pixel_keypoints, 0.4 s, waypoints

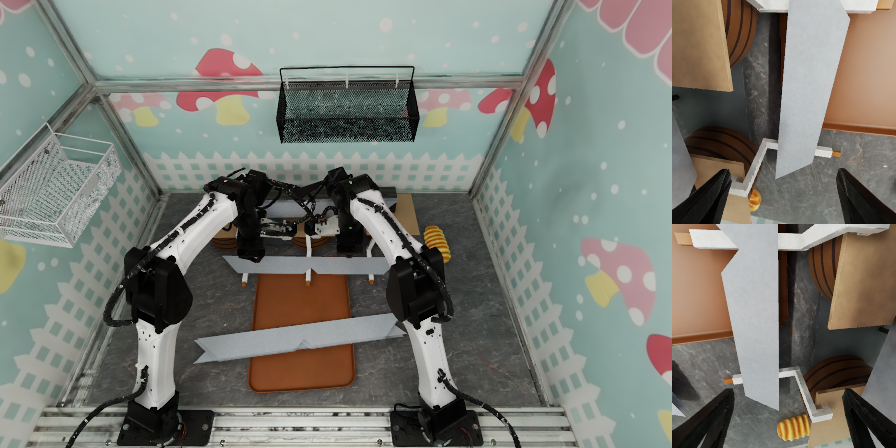R 34 44 939, -1 47 88, -2 -88 47, 86. L -219 55 935, -2 49 87, 5 87 -49, 86. Camera 894, 0 -63 -78

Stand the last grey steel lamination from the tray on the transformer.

R516500511516563496513510511 L414503507421566494424513507
